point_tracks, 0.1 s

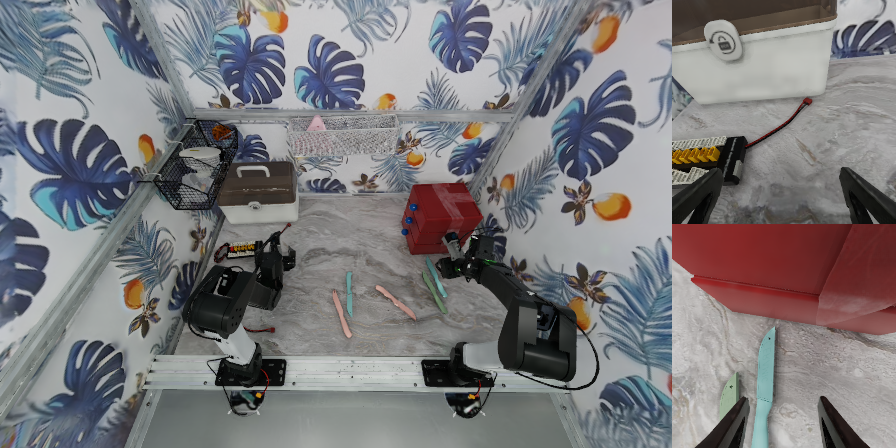R 394 146 905, -13 7 99, 97 -18 14, 51. L -223 94 936, -15 -53 83, 98 1 19, 93. Camera 862, 0 -63 -77
0: (466.2, 267.6, 0.787)
1: (435.7, 266.3, 0.900)
2: (453.7, 262.2, 0.911)
10: (274.7, 271.0, 0.835)
11: (291.6, 248.9, 0.946)
12: (260.6, 249.2, 0.925)

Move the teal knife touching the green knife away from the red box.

0: (467.4, 269.6, 0.782)
1: (437.1, 271.5, 0.893)
2: (453.1, 266.6, 0.905)
